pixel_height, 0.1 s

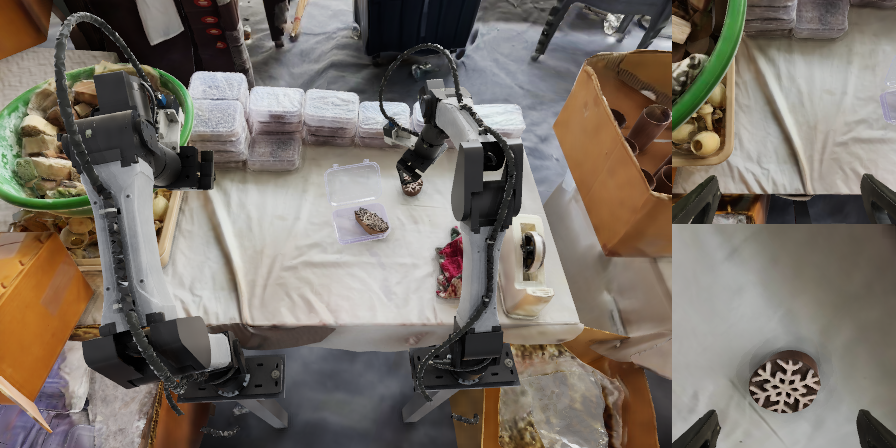R 189 806 652, -14 98 10, 63 1 78, 88. L -269 557 440, -1 88 48, 100 0 1, 93. Camera 878, -1 85 52, 100 1 0

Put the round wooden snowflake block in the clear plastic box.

R415171069499500500501 L184177321
